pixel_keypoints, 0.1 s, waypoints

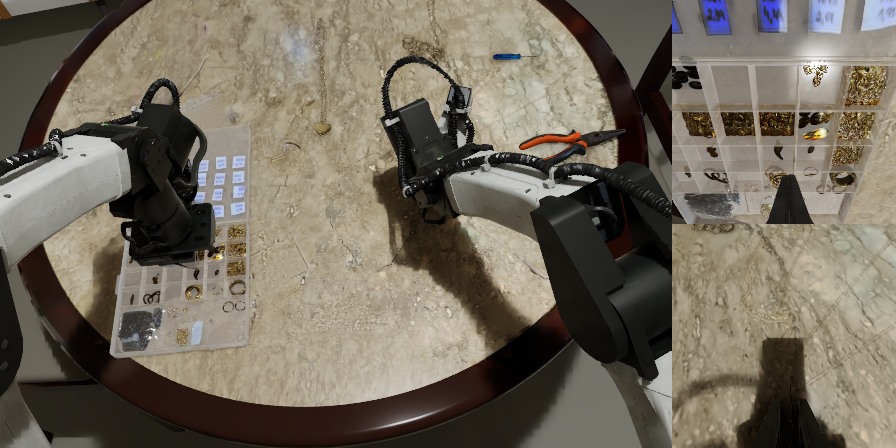R 172 -97 870, 30 -25 92, 94 24 -24, 14. L -197 50 782, 10 50 86, 99 -12 -4, 0. Camera 727, -9 -50 -86

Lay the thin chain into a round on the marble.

R601428501602408501620413502 L327489500364557498350560498
